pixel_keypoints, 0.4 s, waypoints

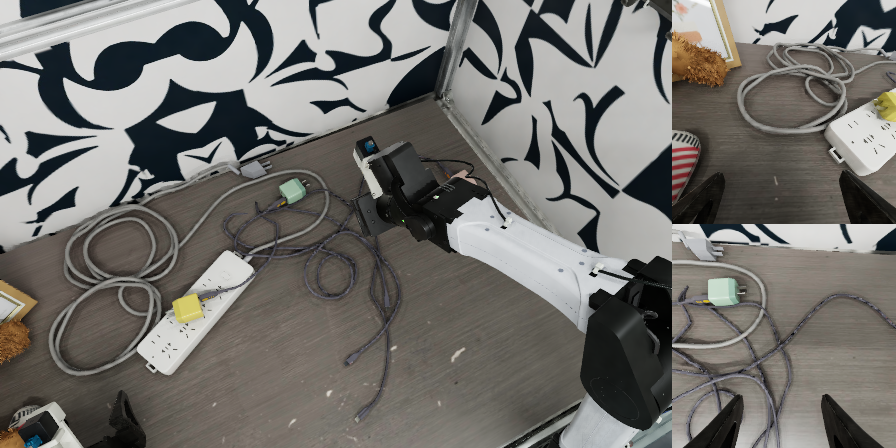R 68 -37 769, -25 -9 96, 89 -42 19, 64. L -373 290 658, -32 -55 77, 91 -40 9, 95. Camera 776, -1 -47 -88

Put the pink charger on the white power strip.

R643417570588451559626420563 L247882500
